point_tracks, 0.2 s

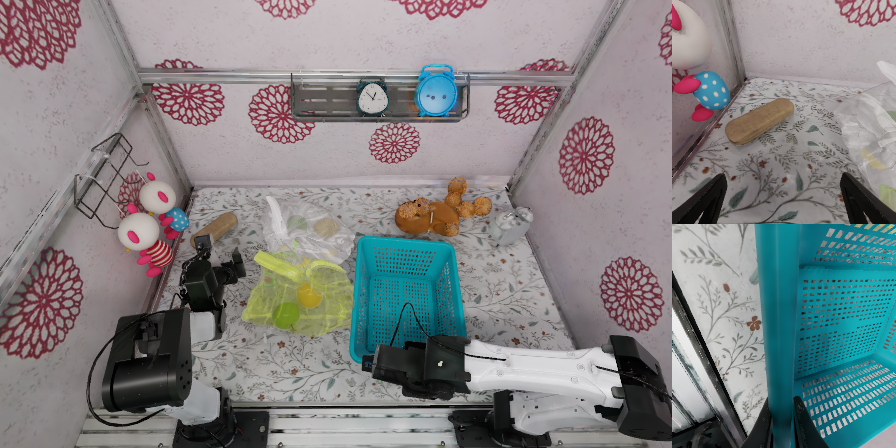R 170 311 759, 4 29 96, 10 -96 28, 15. L -314 82 917, -16 -54 83, 98 -15 10, 92. Camera 885, 0 -63 -78
0: (424.2, 371.8, 0.644)
1: (412.7, 373.6, 0.754)
2: (413.3, 356.5, 0.764)
10: (211.9, 285.8, 0.818)
11: (239.5, 251.6, 0.923)
12: (196.6, 258.1, 0.912)

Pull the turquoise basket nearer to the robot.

0: (429.2, 379.0, 0.634)
1: (417.7, 377.4, 0.746)
2: (418.4, 363.5, 0.753)
